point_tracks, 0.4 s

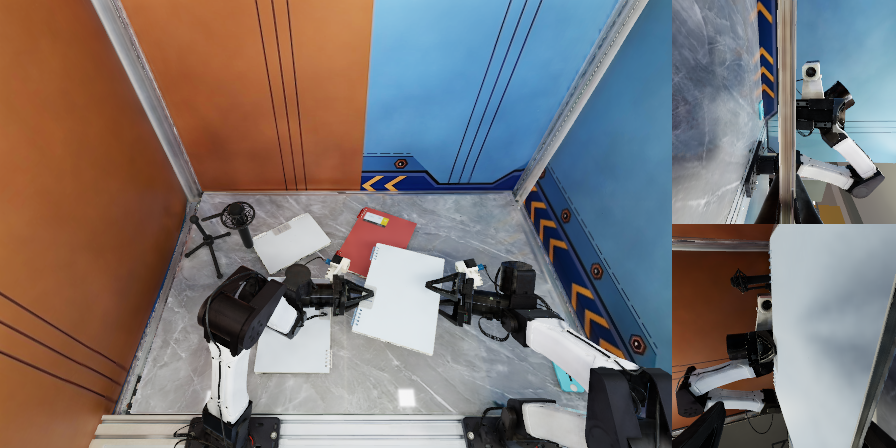R 231 171 808, -90 -8 42, 26 69 68, 85. L 80 176 843, 100 -2 5, 3 -65 -76, 9. Camera 890, 0 -63 -77
0: (488.0, 304.6, 0.757)
1: (431.4, 283.1, 0.772)
2: (434.3, 307.3, 0.843)
10: (319.7, 296.1, 0.838)
11: (368.6, 292.1, 0.832)
12: (367.5, 297.7, 0.854)

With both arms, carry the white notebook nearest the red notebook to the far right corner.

0: (488.2, 303.8, 0.755)
1: (431.5, 282.6, 0.768)
2: (434.1, 306.1, 0.841)
10: (320.2, 294.6, 0.837)
11: (369.1, 291.4, 0.832)
12: (368.2, 295.7, 0.850)
